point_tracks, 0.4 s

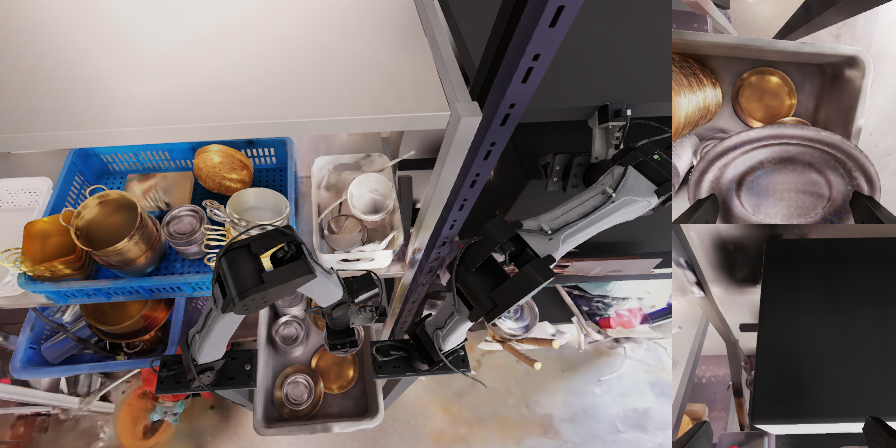R 439 -120 704, -4 -43 90, 100 -5 2, 92. L 19 282 951, 14 64 76, 14 74 -65, 81. Camera 1307, 0 -53 -85
0: (613.8, 181.1, 0.596)
1: (539.2, 161.7, 0.703)
2: (597.6, 158.9, 0.705)
10: (337.0, 313.0, 0.860)
11: (346.6, 354.0, 0.918)
12: (340.5, 316.7, 0.984)

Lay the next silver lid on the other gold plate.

0: (613.8, 181.0, 0.596)
1: (539.1, 161.7, 0.703)
2: (597.5, 158.8, 0.705)
10: (333.1, 324.8, 0.920)
11: (335.5, 365.3, 0.975)
12: (338.0, 325.2, 1.047)
